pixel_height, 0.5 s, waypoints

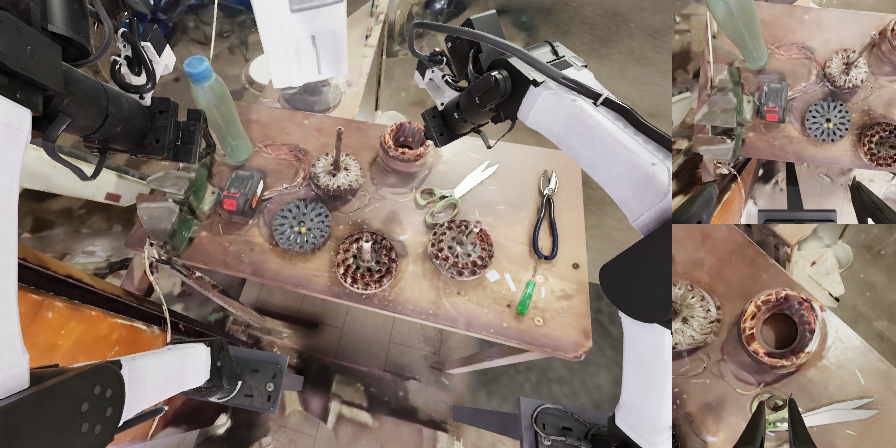R 152 496 438, -22 87 44, 88 -1 47, 14. L -238 338 297, 8 89 44, 99 -1 -17, 92. Camera 647, -6 89 45, 100 6 0

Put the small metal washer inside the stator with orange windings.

R417126126505508504486 L176144309
